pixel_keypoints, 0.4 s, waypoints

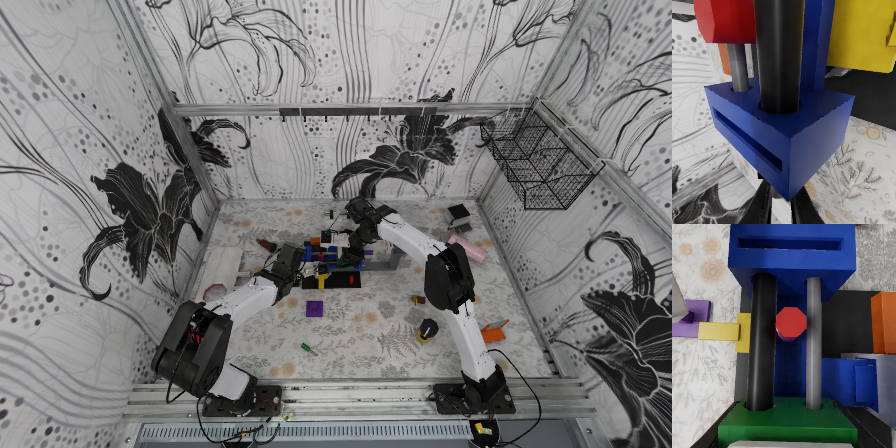R 14 110 949, -53 57 63, -4 -76 65, 66. L -145 131 929, -5 -8 100, 1 100 8, 12. Camera 895, -1 -64 -77

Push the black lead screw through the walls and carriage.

R524521497504559513504541484 L451574500457571501457549499
